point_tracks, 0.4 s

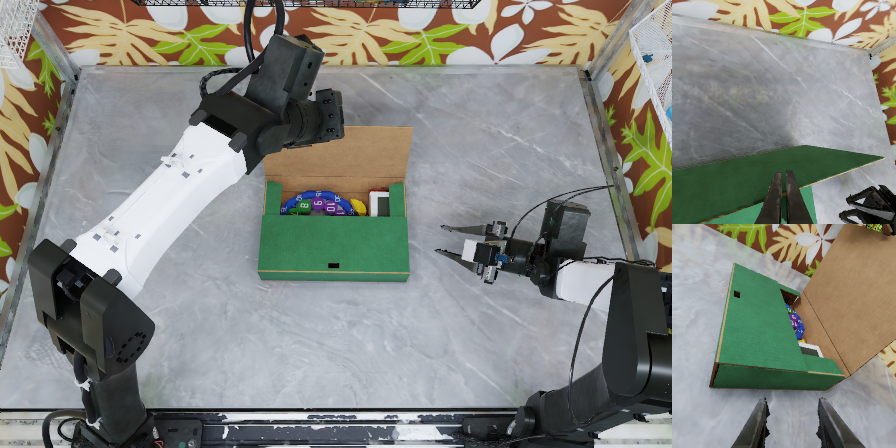R 188 28 832, -91 -21 35, 19 -98 -8, 37. L -6 -162 753, 42 -21 88, 90 -4 -44, 0. Camera 854, 0 -41 -91
0: (520.6, 256.9, 0.790)
1: (443.3, 257.0, 0.834)
2: (450.3, 224.3, 0.830)
10: (293.5, 120.6, 0.647)
11: (338.0, 117.8, 0.749)
12: (326.4, 119.5, 0.757)

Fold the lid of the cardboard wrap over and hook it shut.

0: (520.6, 256.9, 0.790)
1: (443.2, 257.3, 0.834)
2: (450.3, 224.1, 0.830)
10: (305.0, 161.9, 0.639)
11: (337.4, 169.1, 0.752)
12: (325.0, 170.1, 0.757)
